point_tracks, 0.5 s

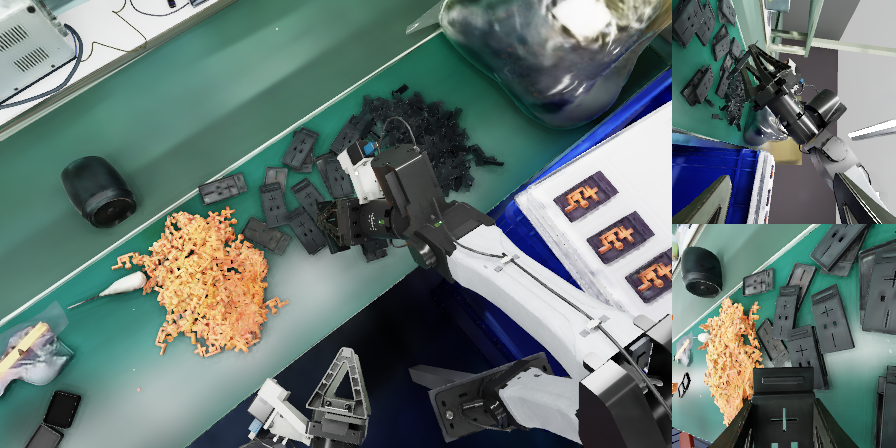R -6 -9 696, -69 -2 73, 72 -15 68, 41. L 17 175 553, 16 -93 34, -12 -36 -92, 74. Camera 779, 0 -28 -96
0: (390.3, 219.0, 0.609)
1: (318.4, 221.1, 0.675)
2: (345.6, 215.9, 0.716)
10: (333.5, 464.8, 0.512)
11: (345.2, 357.8, 0.509)
12: (352.0, 362.8, 0.596)

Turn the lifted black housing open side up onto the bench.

0: (432.8, 229.9, 0.625)
1: (348.8, 225.8, 0.640)
2: (357.5, 233.4, 0.686)
10: (333.4, 464.9, 0.511)
11: (345.2, 357.7, 0.509)
12: (352.0, 362.9, 0.596)
